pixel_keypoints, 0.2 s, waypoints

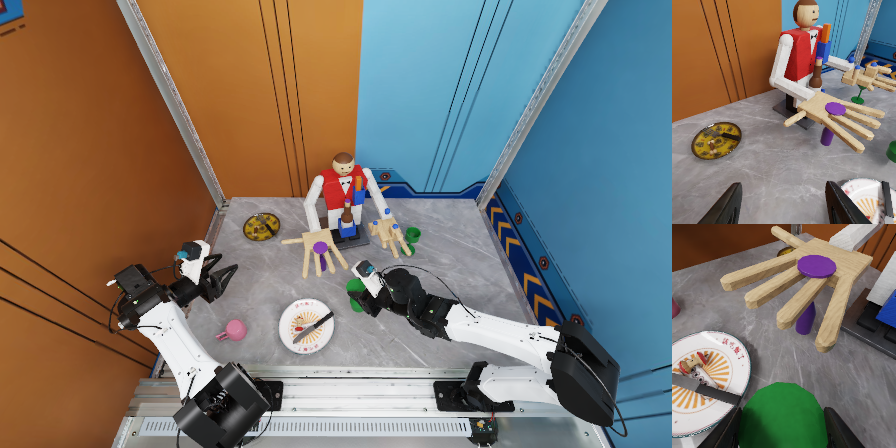R 60 179 786, -68 -10 73, 61 -62 49, 54. L -280 99 698, 54 -45 71, 83 43 -36, 57. Camera 885, -1 -64 -77

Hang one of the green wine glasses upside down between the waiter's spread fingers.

R550602490510586487517574463 L346603500400568502381549498
